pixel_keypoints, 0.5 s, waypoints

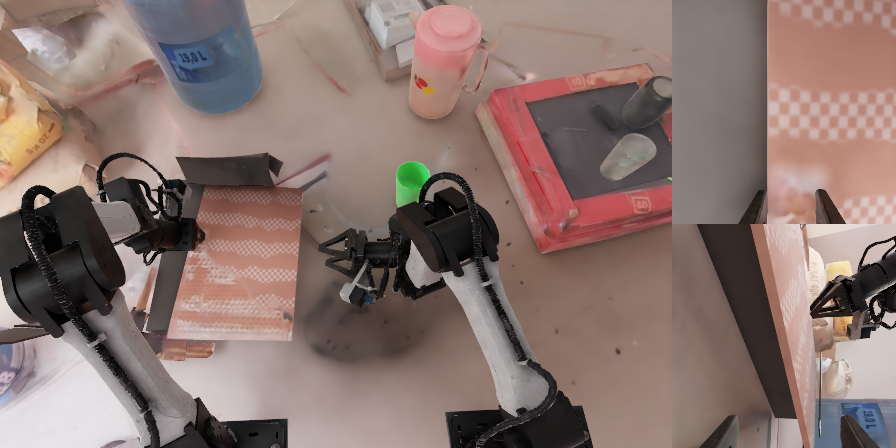R -18 69 873, -97 3 22, -20 -57 -80, 61. L -317 27 903, 24 7 97, 97 -2 -24, 29. Camera 911, -5 -41 -91

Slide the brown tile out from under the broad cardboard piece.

R547546500496560497488534503 L328521494372527495355529493
